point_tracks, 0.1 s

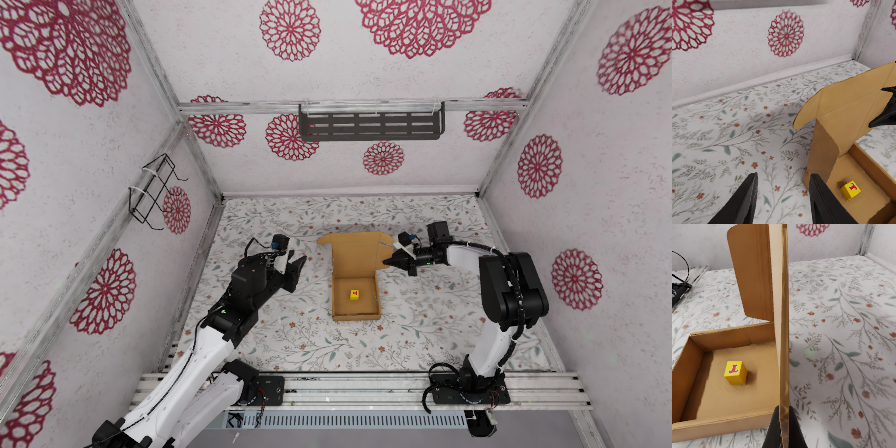R 164 121 900, -94 17 30, 9 -73 68, 2. L -106 90 755, 47 -44 77, 87 36 -33, 39. Camera 891, -2 -63 -78
0: (424.9, 256.3, 0.864)
1: (386.7, 264.2, 0.892)
2: (386.5, 258.6, 0.908)
10: (268.0, 283.6, 0.663)
11: (306.1, 261.4, 0.745)
12: (288.0, 252.8, 0.765)

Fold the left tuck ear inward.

0: (425.0, 256.3, 0.864)
1: (386.8, 263.9, 0.893)
2: (386.5, 258.9, 0.907)
10: (266.5, 274.5, 0.679)
11: (311.4, 261.8, 0.742)
12: (297.2, 249.0, 0.771)
